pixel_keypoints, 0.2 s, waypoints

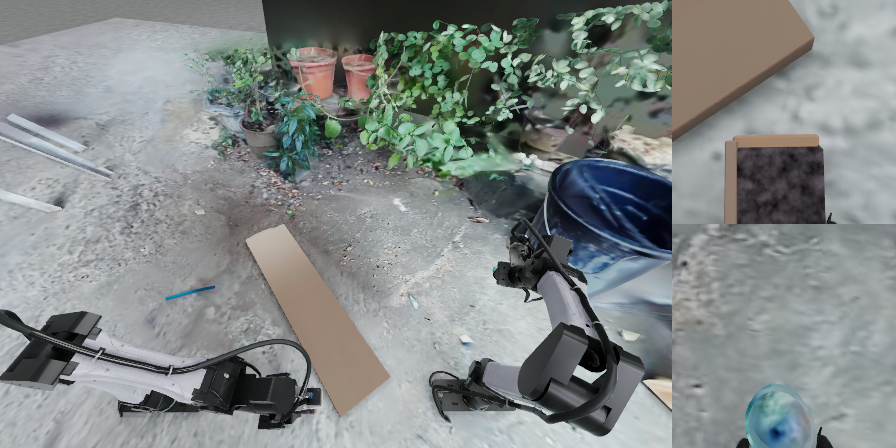R 496 153 785, 10 16 98, 98 13 -12, 27. L -94 432 629, 49 58 66, 1 75 -66, 38. Camera 823, 2 -67 -74

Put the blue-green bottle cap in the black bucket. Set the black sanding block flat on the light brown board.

R702573436670566447684570445 L435748496467779501468743490
